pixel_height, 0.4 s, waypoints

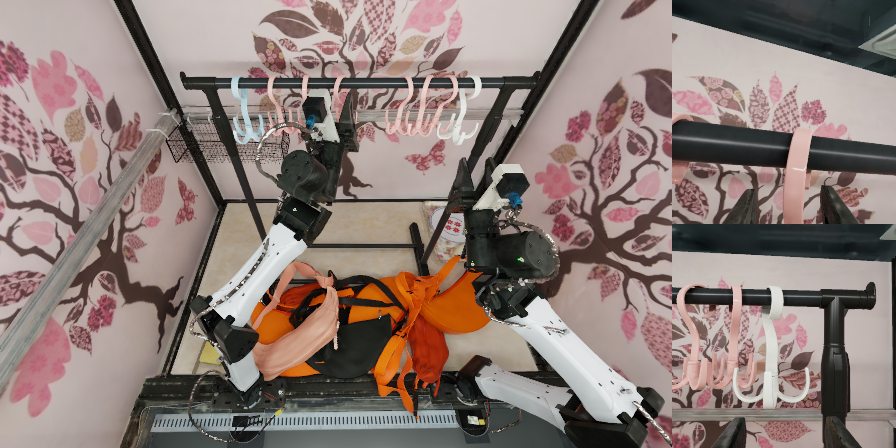R 265 329 411, 1 -48 88, 100 -1 -2, 43. L 4 259 519, 18 -55 82, 95 -12 -29, 39. Camera 906, 0 78 63, 100 0 0

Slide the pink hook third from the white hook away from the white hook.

R476165577500500500499 L326117643499496500501
